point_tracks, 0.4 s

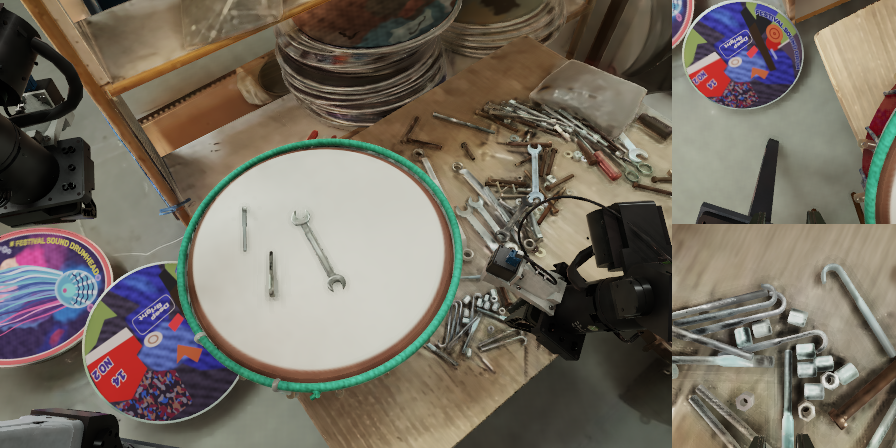R 242 125 638, -41 27 87, 48 -75 45, 15. L -282 -15 519, 3 33 94, 98 -19 4, 20. Camera 655, -8 -54 -84
0: (594.3, 306.8, 0.533)
1: (511.4, 328.0, 0.630)
2: (519.4, 306.0, 0.646)
10: (4.5, 160.3, 0.406)
11: (97.9, 207.2, 0.520)
12: (61.0, 214.2, 0.518)

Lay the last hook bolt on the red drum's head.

0: (586.8, 309.2, 0.546)
1: (508.2, 329.5, 0.644)
2: (516.4, 308.5, 0.659)
10: (4.6, 160.3, 0.406)
11: (97.8, 207.2, 0.520)
12: (61.0, 214.2, 0.518)
